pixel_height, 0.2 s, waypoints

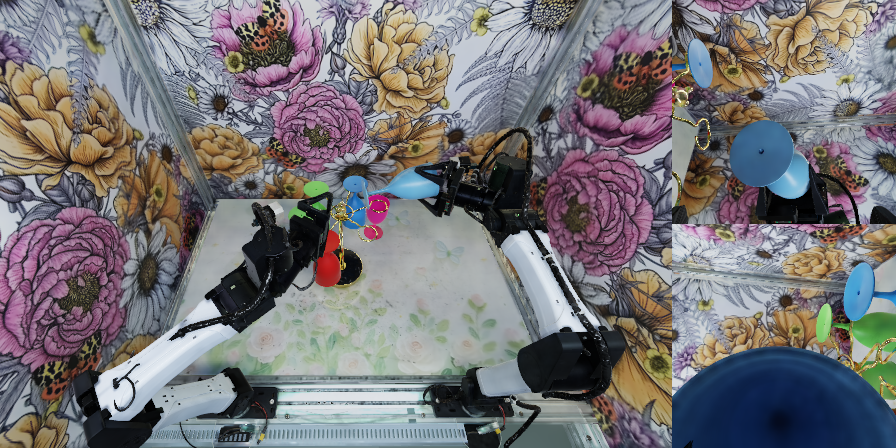R 201 455 518, -85 11 51, 16 99 5, 80. L -22 445 410, 47 2 88, 12 -99 -3, 93. Camera 878, 0 76 65, 100 0 0

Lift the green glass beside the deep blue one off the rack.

R428183414506498490459 L327217415500509520501
